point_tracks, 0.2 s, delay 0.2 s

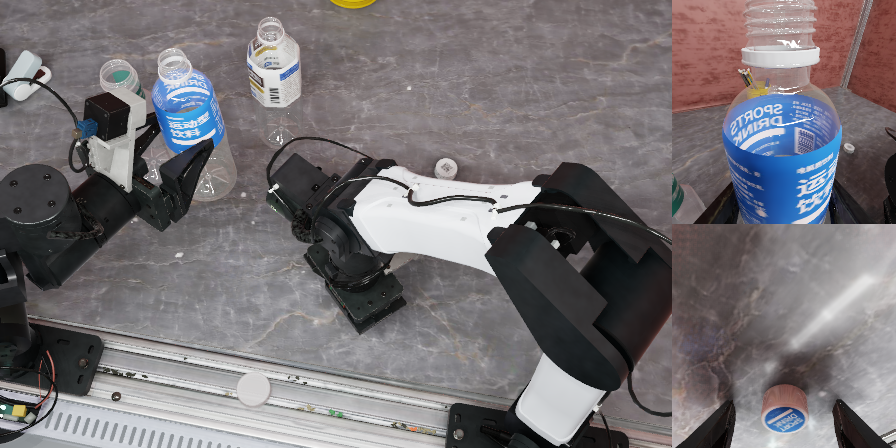R 20 90 884, 0 45 90, 56 74 -37, 65. L -161 -92 758, 59 -67 45, 81 51 -30, 58. Camera 847, 1 -44 -90
0: (355.5, 258.1, 0.776)
1: (333.3, 271.2, 0.899)
2: (373.1, 325.8, 0.868)
10: (96.4, 212.1, 0.704)
11: (209.3, 153.2, 0.747)
12: (153.7, 118.2, 0.770)

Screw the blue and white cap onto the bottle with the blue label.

0: (356.0, 258.5, 0.777)
1: (340.8, 281.2, 0.894)
2: (366.0, 315.9, 0.875)
10: (96.3, 212.3, 0.704)
11: (204.2, 150.0, 0.748)
12: (158.1, 121.1, 0.767)
